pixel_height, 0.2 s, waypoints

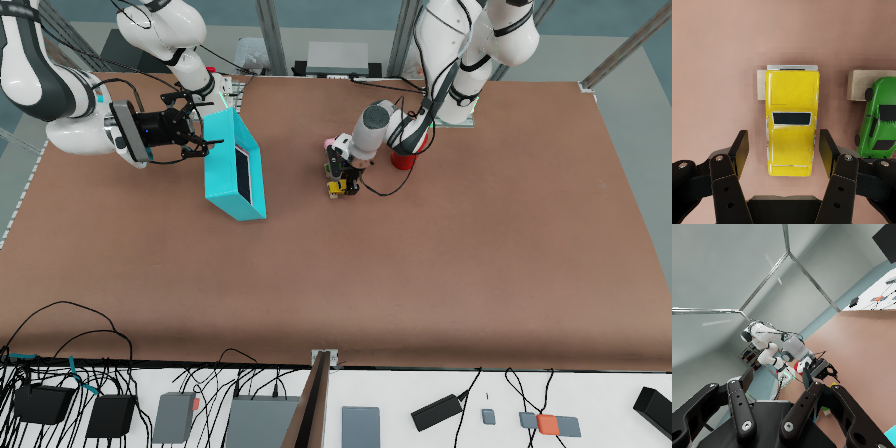R -281 512 427, 99 0 13, 10 71 -70, 81. L 41 884 452, -20 98 -5, -19 2 98, 65. Camera 931, 1 95 32, 100 -1 0

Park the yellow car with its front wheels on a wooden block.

R218123419500500500499 L357173115501500499499
